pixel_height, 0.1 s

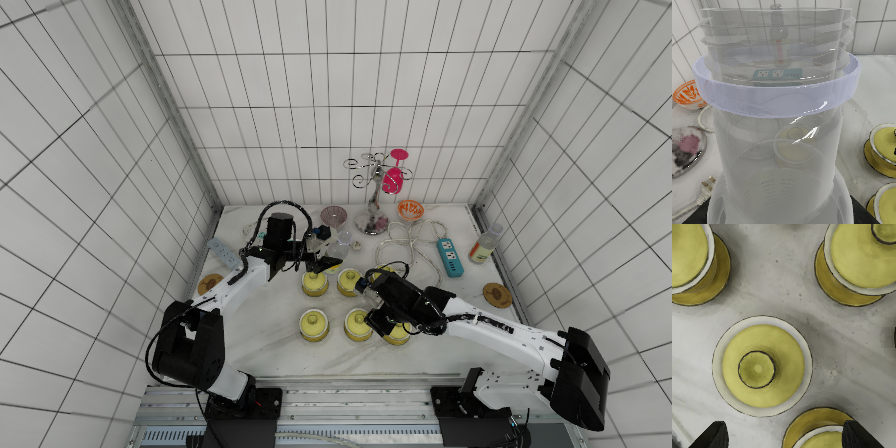R 98 761 299, -38 88 30, 62 1 79, 61. L -7 656 442, 91 35 21, 19 11 -98, 62. Camera 896, -1 77 64, 100 1 0

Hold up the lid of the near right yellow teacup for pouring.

R391316135499512499501 L336252240500500500497
